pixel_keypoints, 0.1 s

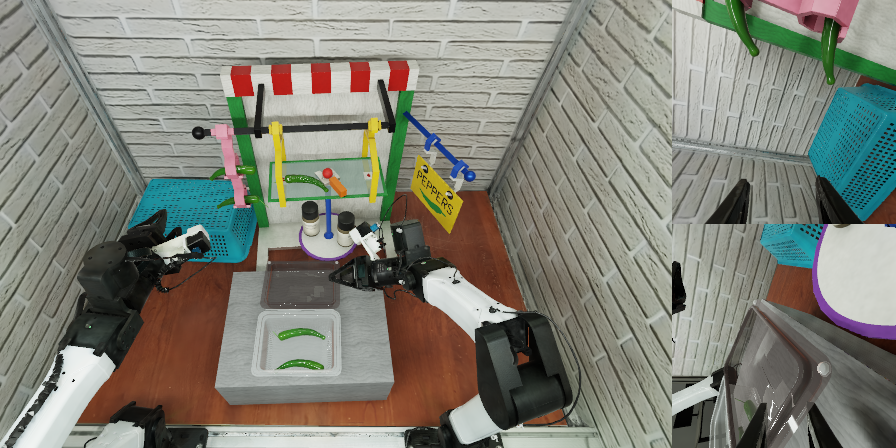R 4 119 824, -91 16 38, 41 24 88, 27. L -331 1 734, 7 -69 72, 29 70 65, 45. Camera 903, 1 -62 -78

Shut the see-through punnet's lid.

R557565476499572468507571480 L310576512349527516330489517
